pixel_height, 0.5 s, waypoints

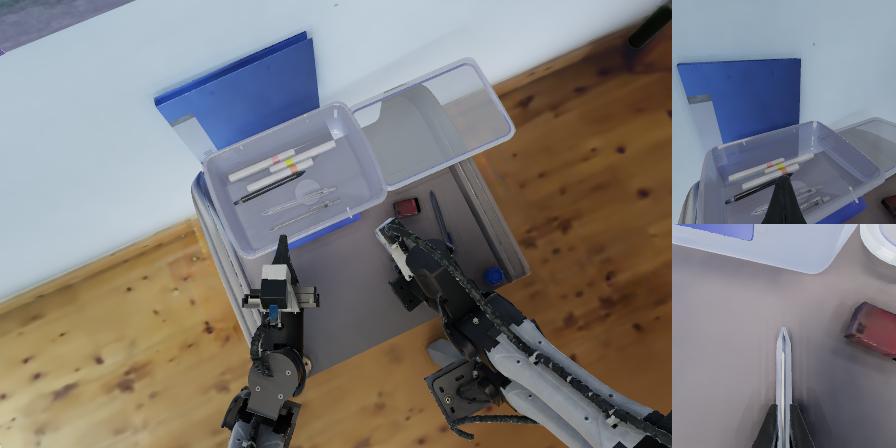R 106 850 91, -36 81 45, 78 0 62, 10. L -73 689 93, -1 1 100, 100 0 1, 0. Camera 864, 0 98 17, 100 0 0

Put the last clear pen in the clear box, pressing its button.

R400252132490478504490 L283244175500500500500
